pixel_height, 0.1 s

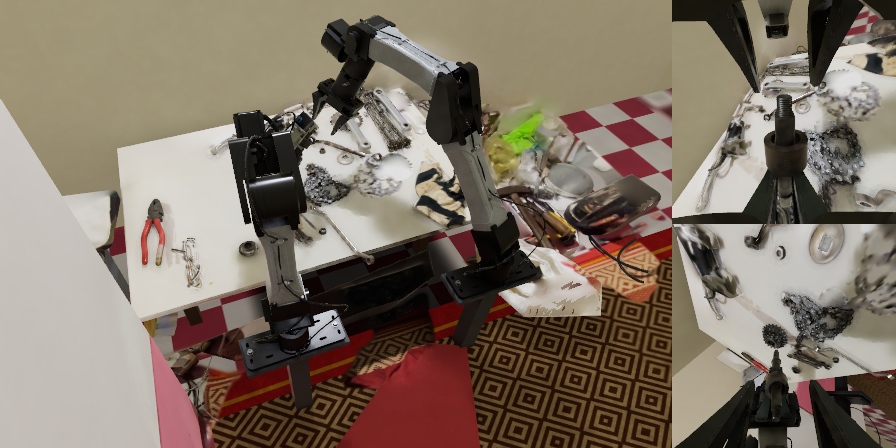R -27 675 914, -46 88 -9, 77 35 -53, 57. L -93 717 872, 45 45 77, 68 38 -63, 15. Camera 856, 0 75 66, 100 0 0

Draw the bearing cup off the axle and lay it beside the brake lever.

R317124200487509512500 L298149139500500500485
